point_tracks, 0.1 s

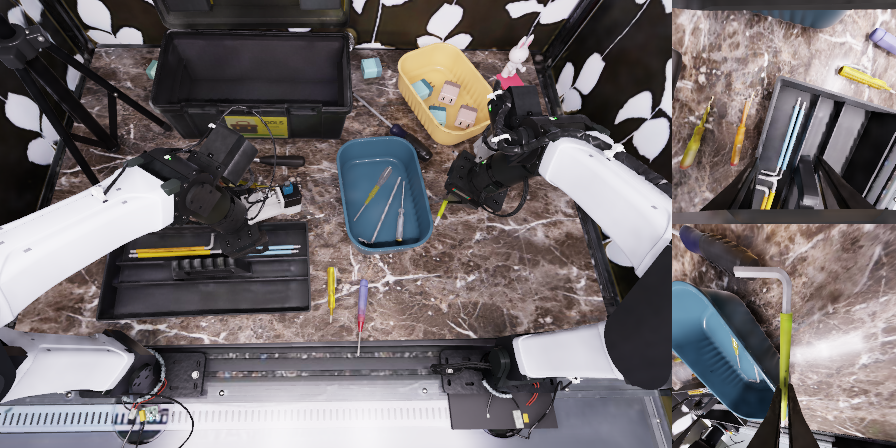R 212 -51 681, -30 22 93, 84 51 15, 7. L -142 17 660, 24 30 92, 35 86 -37, 60. Camera 700, 3 -38 -93
0: (496.2, 174.0, 0.569)
1: (444.5, 192.7, 0.678)
2: (456.2, 200.4, 0.683)
10: (221.9, 211.1, 0.549)
11: (263.2, 253.0, 0.645)
12: (251.4, 214.5, 0.674)

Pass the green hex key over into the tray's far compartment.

0: (495.3, 179.0, 0.540)
1: (431.6, 192.0, 0.639)
2: (439.5, 197.4, 0.647)
10: (208.2, 208.3, 0.531)
11: (269.3, 245.3, 0.618)
12: (249.5, 207.6, 0.655)
